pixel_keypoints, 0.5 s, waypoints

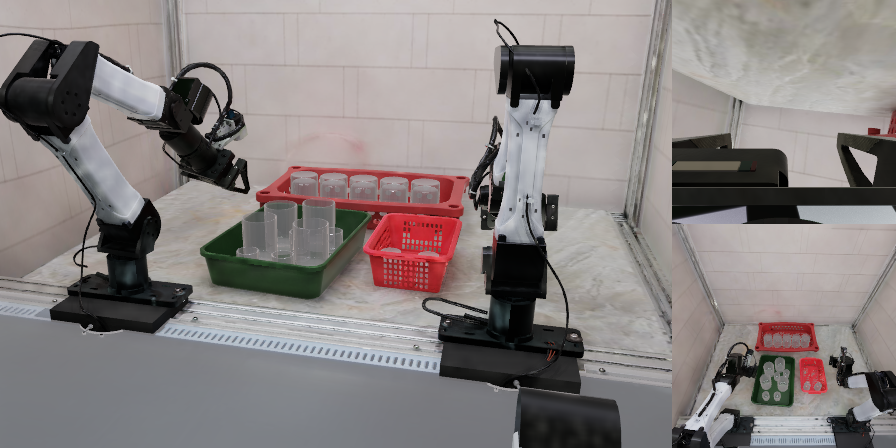R 369 -14 1262, 47 13 88, -88 -2 47, 93. L -214 -82 1294, 38 46 80, -81 -26 53, 85. Camera 489, 0 -94 -33

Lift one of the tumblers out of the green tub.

L372394450403456438422477412
